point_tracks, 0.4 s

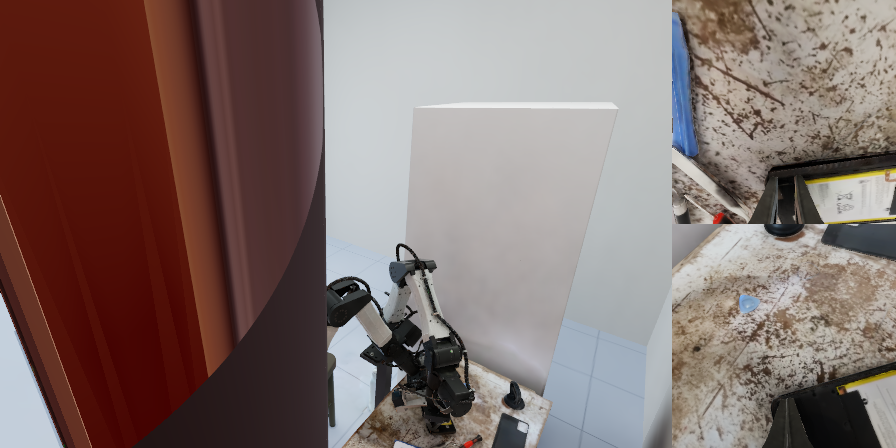R 306 504 1067, 72 68 13, -19 38 -91, 0. L 263 552 944, -2 94 35, 15 -34 93, 12. Camera 874, 0 -93 -36
0: (407.5, 361.7, 1.051)
1: (434.1, 383.1, 1.076)
2: (434.5, 388.3, 1.058)
10: (436.9, 391.0, 0.902)
11: (430.8, 419.1, 0.959)
12: (432.1, 429.6, 0.929)

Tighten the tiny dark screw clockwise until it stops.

0: (408.5, 360.0, 1.051)
1: (434.3, 382.5, 1.076)
2: (434.7, 387.6, 1.057)
10: (437.4, 390.0, 0.904)
11: (431.5, 417.7, 0.962)
12: (433.2, 428.1, 0.932)
